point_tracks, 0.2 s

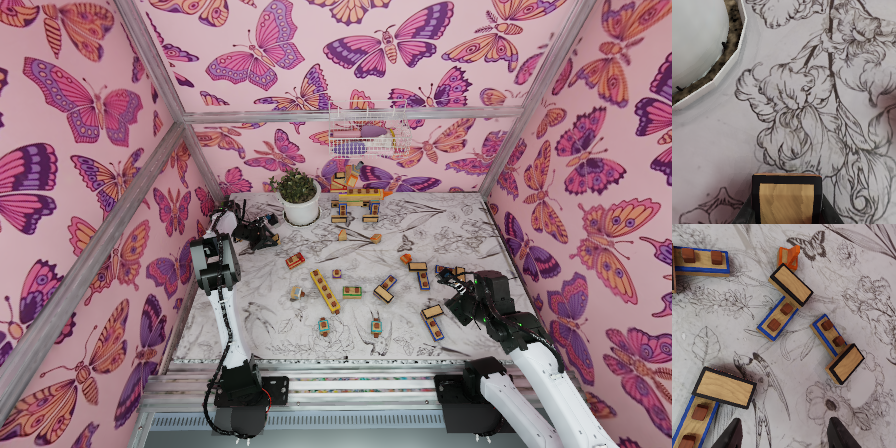R 335 202 802, -10 -3 99, 74 -66 6, 49. L -237 62 1080, 68 27 68, 30 75 -59, 30. Camera 908, -2 -62 -79
0: (479.3, 308.9, 0.683)
1: (444.8, 303.1, 0.800)
2: (462.3, 286.7, 0.804)
10: (246.1, 232.4, 0.998)
11: (275.2, 245.4, 1.065)
12: (273.0, 235.1, 1.094)

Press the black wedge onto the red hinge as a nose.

0: (479.3, 308.9, 0.683)
1: (444.7, 303.2, 0.800)
2: (462.4, 286.6, 0.804)
10: (245.2, 227.7, 0.966)
11: (274.2, 237.0, 1.047)
12: (273.0, 232.9, 1.058)
